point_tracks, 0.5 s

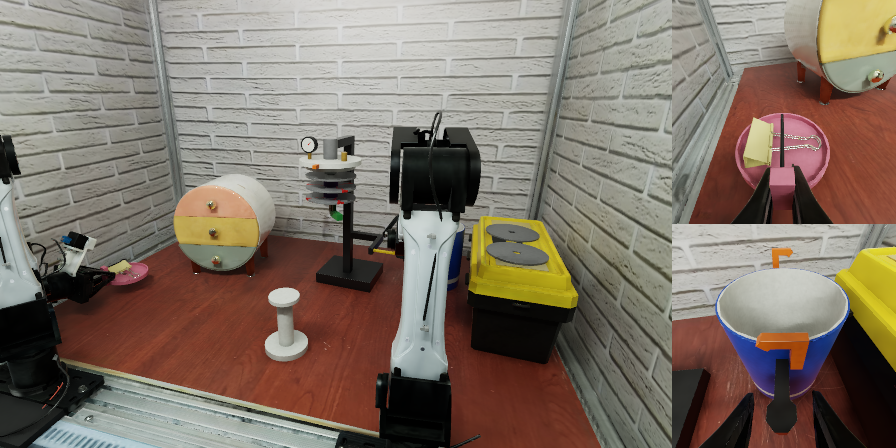R 219 62 859, 42 14 90, 89 15 -44, 45. L -551 124 871, 38 -9 92, 91 20 -36, 14. Camera 462, 0 -95 -32
0: (417.5, 245.7, 0.752)
1: (415.2, 247.7, 0.873)
2: (442.5, 252.6, 0.845)
10: (51.3, 287.9, 0.761)
11: (111.3, 277.3, 0.865)
12: (101.7, 273.8, 0.878)

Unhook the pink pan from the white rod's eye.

0: (417.5, 245.8, 0.752)
1: (415.2, 247.7, 0.873)
2: (442.5, 252.7, 0.845)
10: (51.8, 299.6, 0.768)
11: (109.3, 287.2, 0.875)
12: (103.6, 285.5, 0.882)
